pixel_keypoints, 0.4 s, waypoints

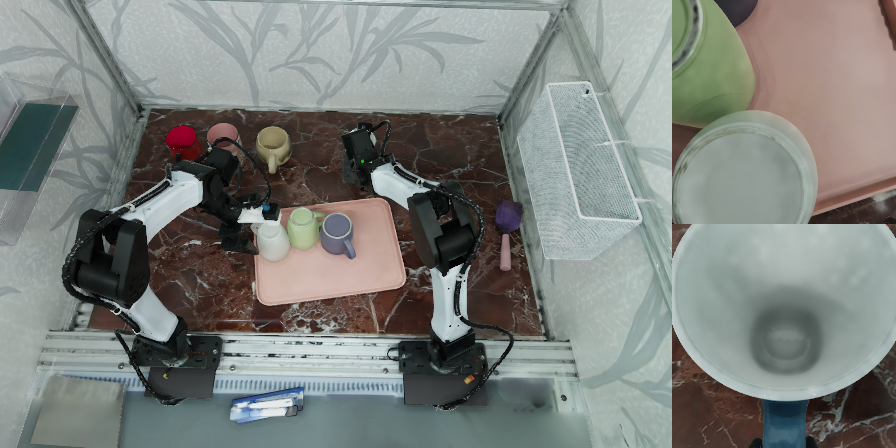R 67 -154 1113, -1 -20 98, 100 1 1, 15. L -188 24 982, 49 50 71, -13 85 -50, 94. Camera 989, 2 -46 -89

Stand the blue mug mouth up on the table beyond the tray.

R529420496522416497528416497 L401484533429547536438491528
